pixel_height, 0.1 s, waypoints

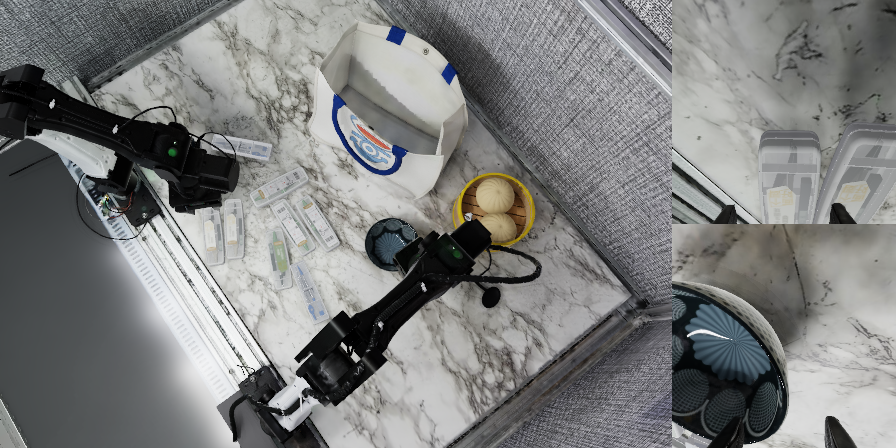R 147 1088 199, -18 97 18, 56 25 -79, 40. L -280 1109 334, 1 99 -17, 99 2 17, 48. Camera 1167, 0 97 26, 100 0 0

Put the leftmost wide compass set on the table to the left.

R410265070503501497499 L206209051500500498499
